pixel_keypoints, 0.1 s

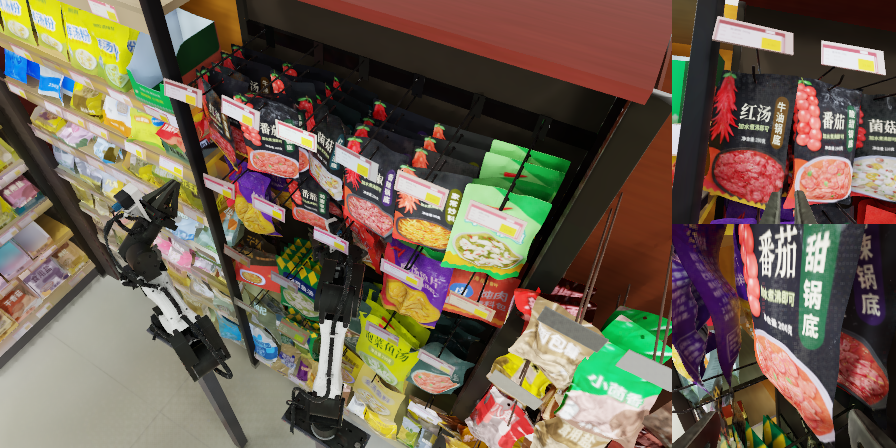R -37 22 1421, -46 -69 56, 89 -35 30, 77. L -372 -88 1115, 52 -85 5, 77 44 -46, 9. Camera 2273, 0 -63 -77

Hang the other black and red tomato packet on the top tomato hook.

R505551507471516507503499508 L311509500344447499334438501
